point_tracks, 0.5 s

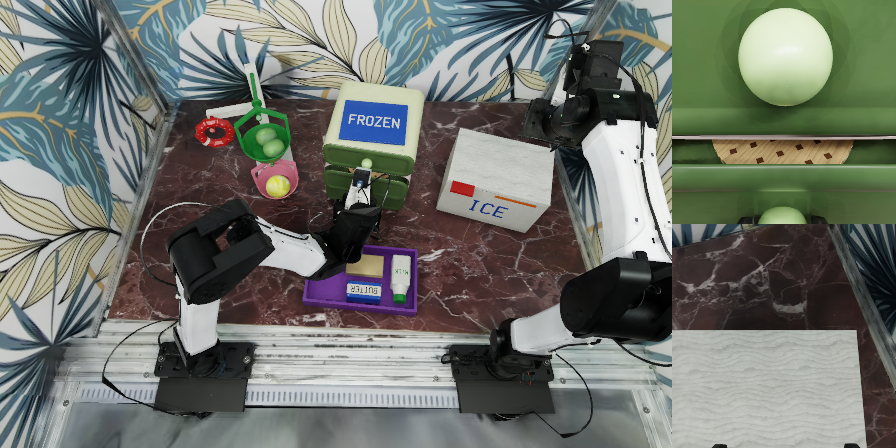R 400 -185 725, 21 -16 96, 95 27 -16, 50. L 62 -75 867, 22 -70 68, 98 18 -13, 23. Camera 844, -2 -48 -88
0: (567.6, 121.3, 0.609)
1: (525.2, 123.6, 0.731)
2: (562.8, 131.9, 0.719)
10: (353.3, 228.4, 0.786)
11: (372.4, 192.9, 0.864)
12: (353.8, 189.7, 0.870)

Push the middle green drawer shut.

0: (567.5, 121.3, 0.609)
1: (525.0, 123.7, 0.731)
2: (562.9, 132.0, 0.719)
10: (355.0, 222.9, 0.791)
11: (372.5, 187.6, 0.869)
12: (356.5, 184.8, 0.874)
